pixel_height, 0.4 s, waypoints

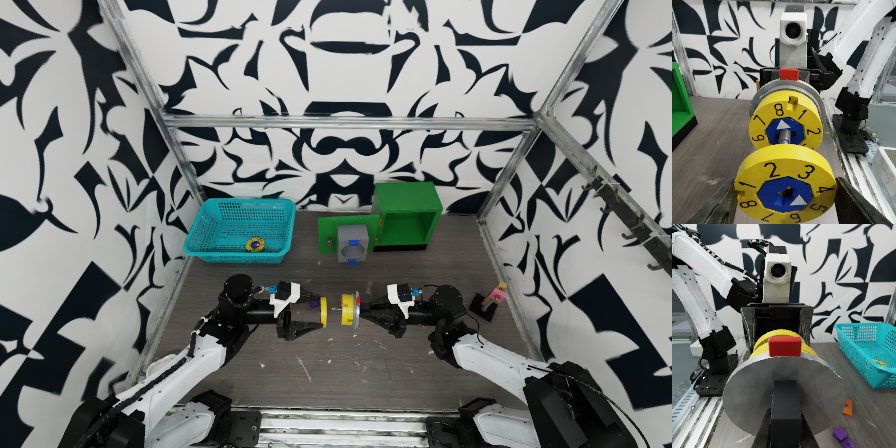R 72 631 272, -100 -2 2, 2 1 100, 14. L -36 630 271, 100 8 4, 5 -3 -100, 67. Camera 873, 1 76 65, 100 -1 0

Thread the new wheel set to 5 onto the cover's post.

R364312238499499499486 L320308253503501498493
